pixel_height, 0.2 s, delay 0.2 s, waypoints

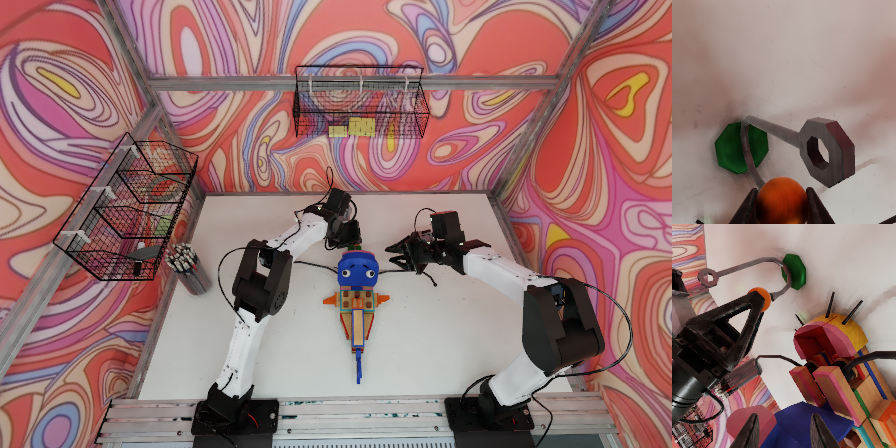R 160 753 496, -73 59 34, 39 77 -51, 32. L 65 818 590, 49 82 28, 87 -49 -8, 29. Camera 891, 0 78 63, 100 0 0

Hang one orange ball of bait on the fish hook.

R391254138501500500499 L356241078501498500496
